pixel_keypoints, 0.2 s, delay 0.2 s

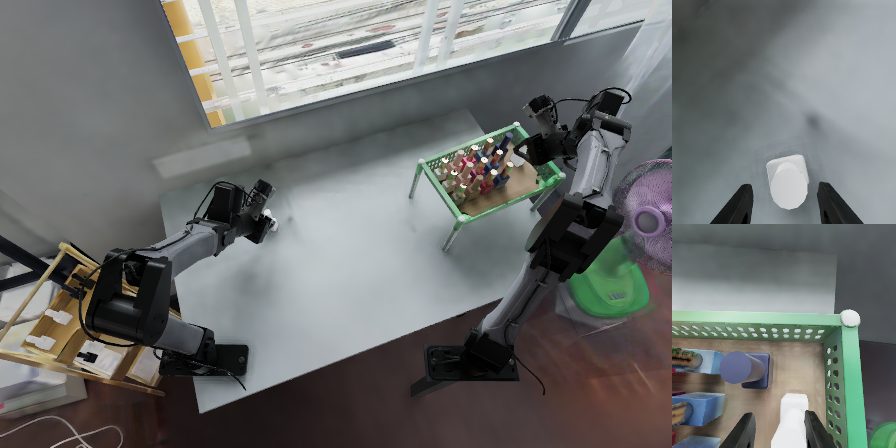R 466 -191 967, -31 -13 94, 89 -40 23, 34. L -188 -11 1025, 35 -12 93, 84 47 -26, 44. Camera 962, -1 -47 -88

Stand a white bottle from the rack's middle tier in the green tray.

R737365449683374454704360454 L386496454426489457405474458
